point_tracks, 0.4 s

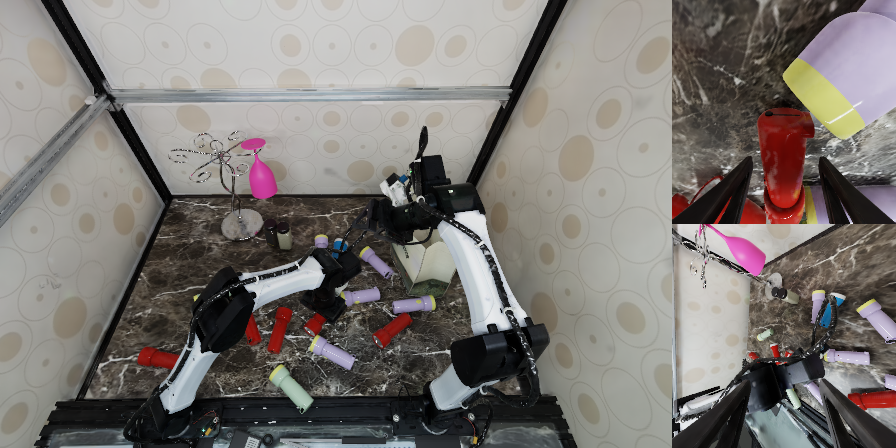R 74 11 719, -68 22 70, 73 35 60, 72. L -37 258 895, -5 67 74, 82 45 -36, 69. Camera 878, 1 -64 -77
0: (412.2, 216.6, 0.635)
1: (354.1, 221.7, 0.692)
2: (380.8, 235.2, 0.747)
10: (323.9, 292.9, 0.806)
11: (335.7, 322.9, 0.879)
12: (310.9, 305.7, 0.911)

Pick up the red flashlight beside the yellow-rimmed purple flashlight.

0: (412.3, 216.5, 0.635)
1: (354.3, 221.7, 0.692)
2: (380.7, 235.1, 0.747)
10: (324.6, 293.4, 0.810)
11: (336.9, 322.3, 0.885)
12: (311.9, 305.7, 0.916)
